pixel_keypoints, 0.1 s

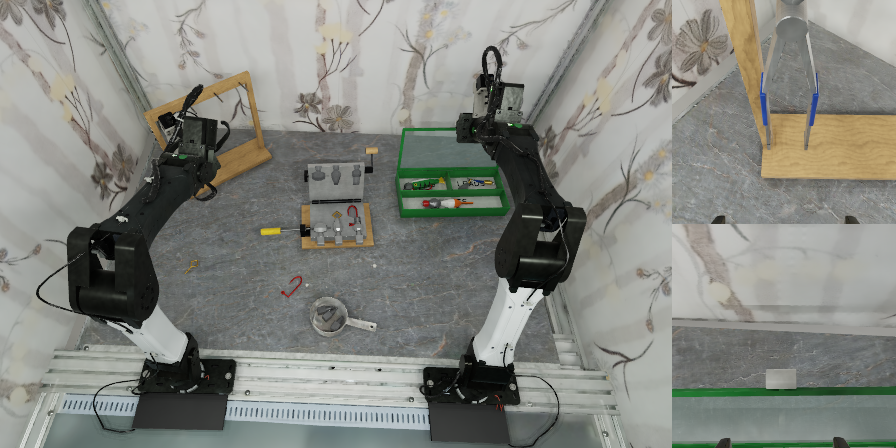R 328 -245 953, -3 -34 94, 100 -1 2, 45. L -350 -147 912, -47 -23 85, 81 -50 32, 52. Camera 903, 1 -53 -85

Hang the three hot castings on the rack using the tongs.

R651361500618353500645353500 L361415502368397503338419501
